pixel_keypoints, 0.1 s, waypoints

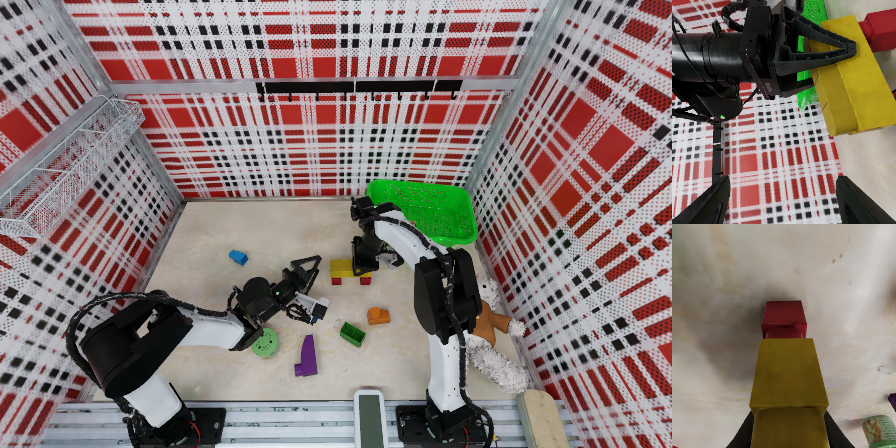R 66 133 831, -21 63 74, -2 76 -65, 30. L -55 117 750, 71 -52 48, -14 56 82, 73. Camera 805, -1 -64 -77

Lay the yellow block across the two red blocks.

R533534509521563496522572520 L445606499479575504481552496
